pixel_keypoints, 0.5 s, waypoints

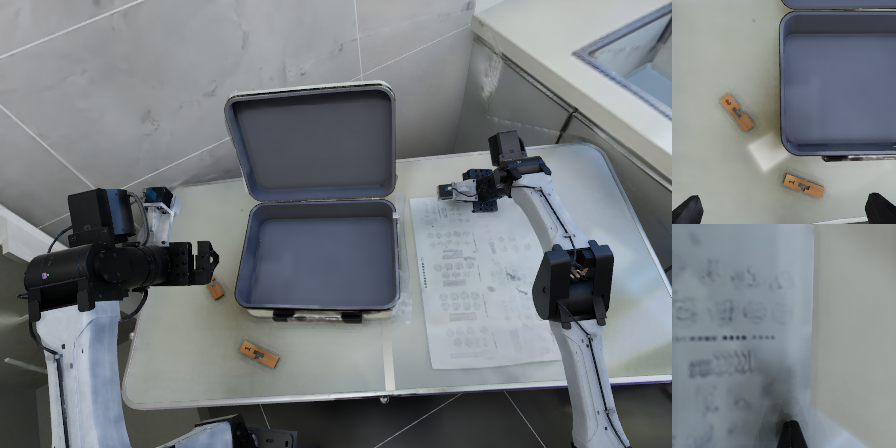R 315 -65 992, -31 16 94, -7 -99 14, 0. L -253 62 670, 16 2 99, 99 -3 -16, 95. Camera 874, -14 -50 -85

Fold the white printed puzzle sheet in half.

R656445500624468500623456500 L308562500
